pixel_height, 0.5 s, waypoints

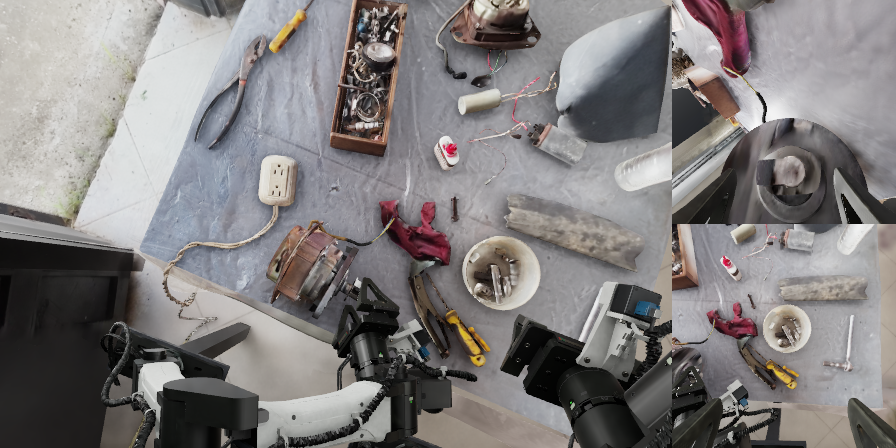R 269 548 -64, 16 88 45, 94 1 -35, 94. L 42 788 -25, -13 63 77, -38 69 -62, 73. Camera 870, 0 99 13, 100 0 0

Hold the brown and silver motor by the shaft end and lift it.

L359294077501500498499
